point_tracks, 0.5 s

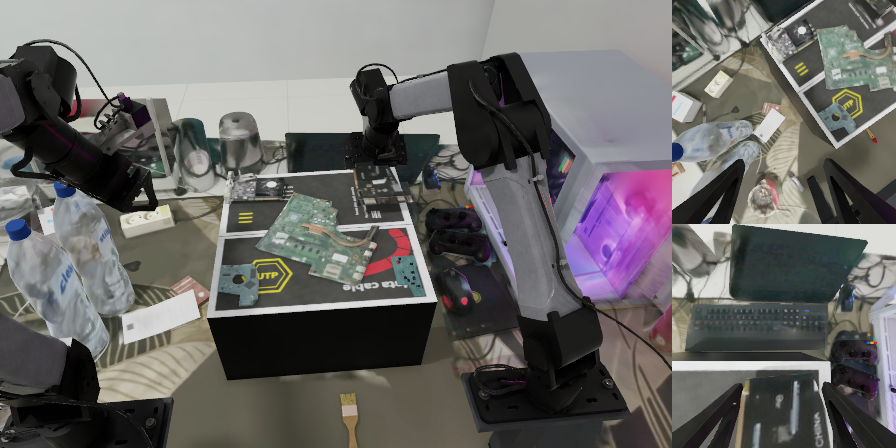R 77 -136 988, -5 26 96, 99 -8 7, 84. L -317 -46 684, 22 37 90, 87 34 -35, 86. Camera 820, 0 -73 -68
0: (378.6, 138.3, 0.873)
1: (347.7, 164.2, 0.984)
2: (394.0, 161.0, 0.992)
10: (70.2, 153.6, 0.576)
11: (154.6, 205.2, 0.665)
12: (105.8, 183.3, 0.702)

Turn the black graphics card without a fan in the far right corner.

0: (385.2, 132.8, 0.862)
1: (351.0, 163.1, 0.959)
2: (374.4, 154.2, 0.984)
10: (70.1, 153.7, 0.576)
11: (154.6, 205.4, 0.665)
12: (105.6, 183.5, 0.703)
